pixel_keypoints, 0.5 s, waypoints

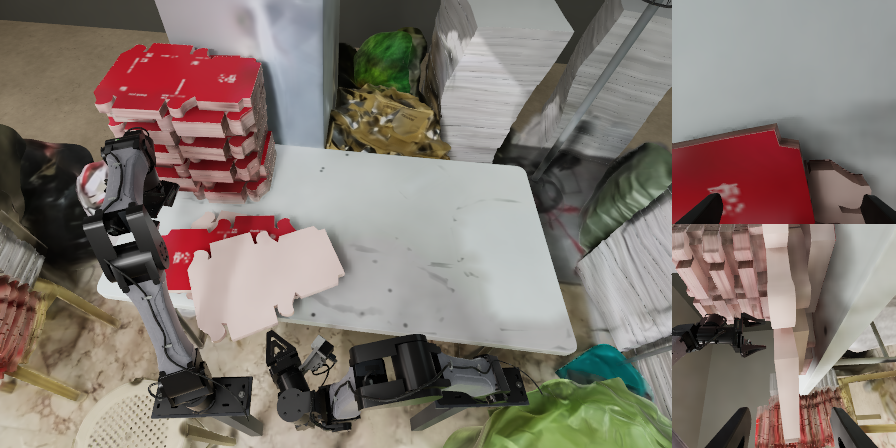R -144 269 851, -47 -68 56, 0 63 77, 52. L -456 -19 966, -15 55 82, 18 -80 57, 88. Camera 907, 1 -56 -83

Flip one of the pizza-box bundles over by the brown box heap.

R449706544430629547435645539 L314446500334466498318511503
